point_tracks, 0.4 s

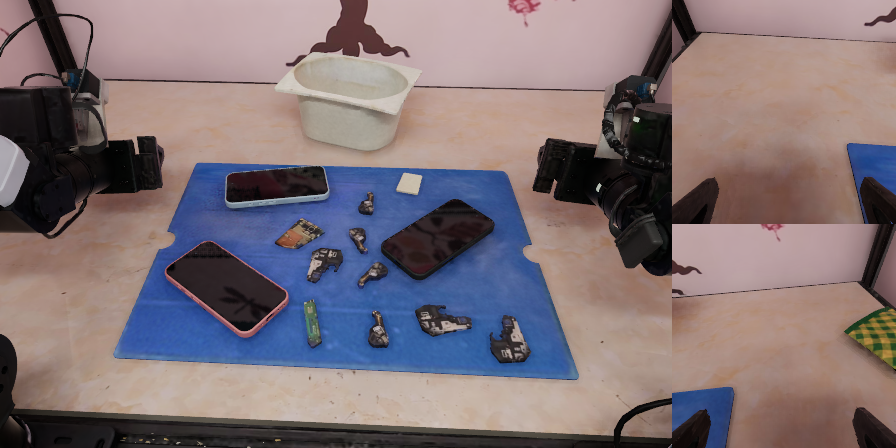R 325 -87 625, 11 -42 90, 99 13 -6, 93. L -300 -95 662, -1 -31 95, 100 -3 0, 93. Camera 445, 0 -74 -68
0: (621.1, 190.5, 0.517)
1: (538.5, 153.1, 0.629)
2: (625.3, 163.6, 0.622)
10: (78.0, 173.7, 0.548)
11: (162.1, 155.1, 0.662)
12: (81.9, 157.3, 0.662)

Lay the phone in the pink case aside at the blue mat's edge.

10: (79.7, 169.9, 0.519)
11: (172.0, 157.3, 0.633)
12: (92.9, 171.9, 0.642)
